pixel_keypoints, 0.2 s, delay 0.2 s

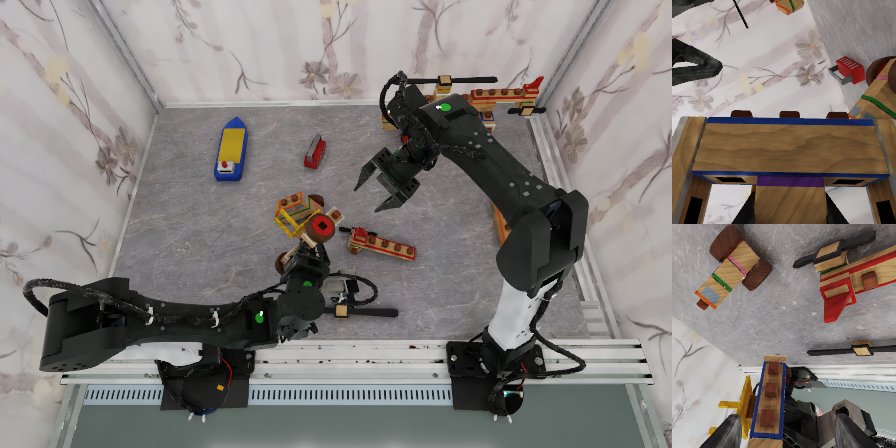R 67 -55 785, -57 52 64, 69 72 3, 57. L -49 31 771, 15 -83 54, -43 44 79, 31. Camera 879, -2 -47 -88

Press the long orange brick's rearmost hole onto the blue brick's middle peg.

R606404515552430526581467541 L464604500474525485478519516
